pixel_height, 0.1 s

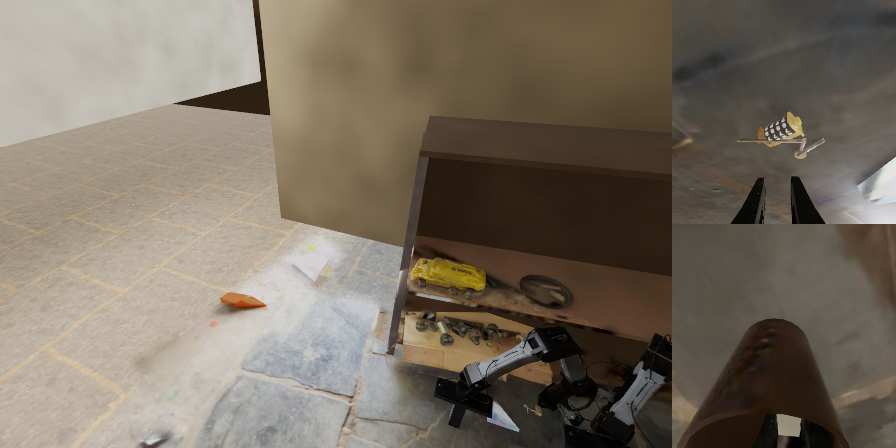R 1085 1326 710, 1 100 0, 69 -1 73, 17. L 852 1352 773, -9 97 22, -83 5 -56, 19. Camera 1417, 0 53 85, 100 0 0

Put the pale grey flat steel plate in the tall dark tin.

R612418089499501502483 L535408039501500508498
